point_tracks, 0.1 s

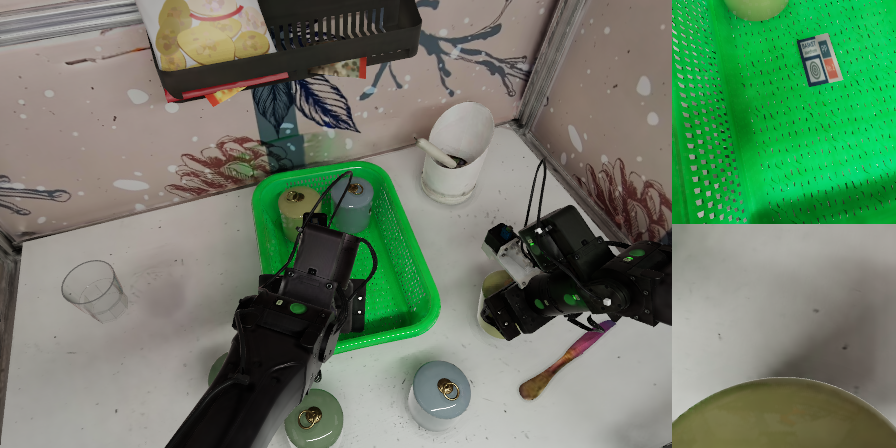R 273 126 708, -19 28 94, 85 -43 31, 79. L -33 104 642, -3 2 100, 100 5 3, 85. Camera 717, 0 -61 -79
0: (558.5, 292.7, 0.595)
1: (484.9, 318.6, 0.693)
2: (530.8, 288.6, 0.723)
10: (310.9, 310.2, 0.522)
11: (349.6, 297.5, 0.644)
12: (276.3, 294.5, 0.640)

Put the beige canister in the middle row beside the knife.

0: (549.2, 288.6, 0.607)
1: (475.1, 302.5, 0.707)
2: (512.7, 277.8, 0.734)
10: (318.6, 271.4, 0.556)
11: (346.0, 249.7, 0.681)
12: (275.7, 256.8, 0.668)
